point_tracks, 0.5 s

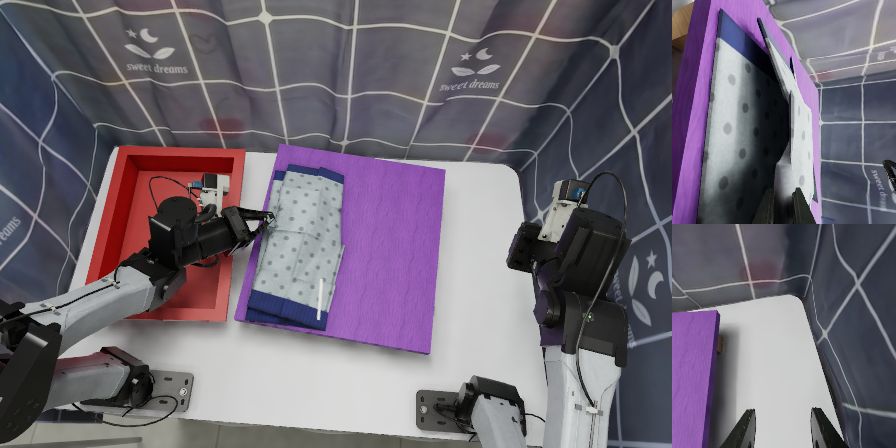R 320 12 730, 17 -40 90, 97 23 -8, 36. L -130 -10 855, 78 -32 53, 43 -33 -84, 11. Camera 920, 2 -40 -91
0: (555.3, 268.2, 0.623)
1: (518.0, 227.6, 0.733)
2: (552.9, 235.5, 0.728)
10: (207.5, 240.4, 0.791)
11: (269.6, 215.7, 0.842)
12: (264.5, 221.4, 0.868)

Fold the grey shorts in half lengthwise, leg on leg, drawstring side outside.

0: (555.2, 268.3, 0.623)
1: (518.1, 227.6, 0.733)
2: (552.8, 235.4, 0.728)
10: (198.4, 241.9, 0.793)
11: (260.6, 218.8, 0.847)
12: (257.6, 222.4, 0.864)
